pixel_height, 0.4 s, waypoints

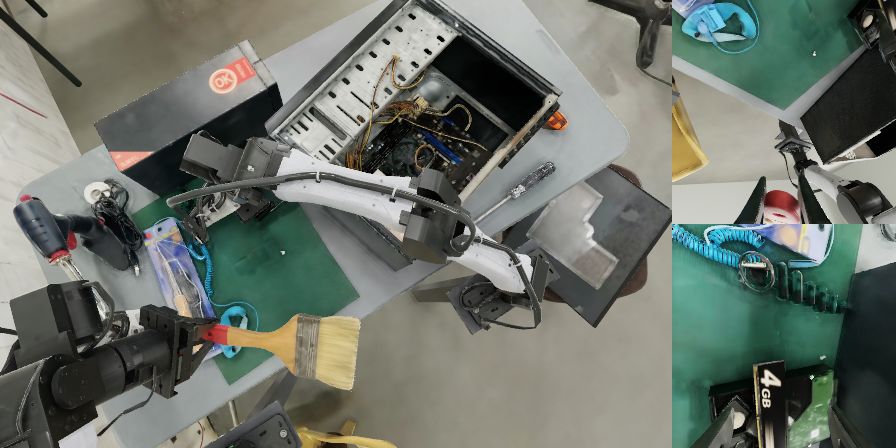R -203 713 204, -41 91 9, -61 -35 71, 65. L -179 553 -40, 45 86 23, 13 -32 94, 20. Camera 796, 0 98 20, 100 0 0

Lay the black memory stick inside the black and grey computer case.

R235201060497496497501 L210331243500500500480
